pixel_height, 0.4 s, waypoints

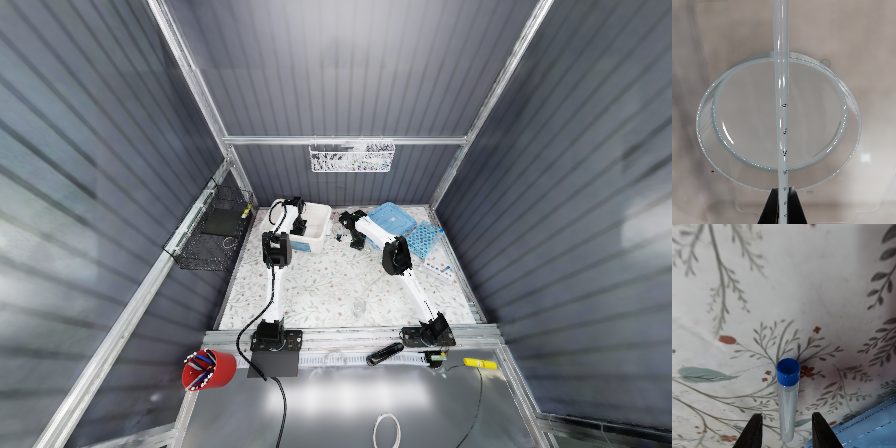R 129 870 552, 23 97 5, 24 -11 96, 30. L -195 854 612, 3 100 2, 19 -3 98, 4. Camera 902, 0 77 63, 100 0 0

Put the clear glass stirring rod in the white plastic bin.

R360248019499500499499 L300238039497497503496
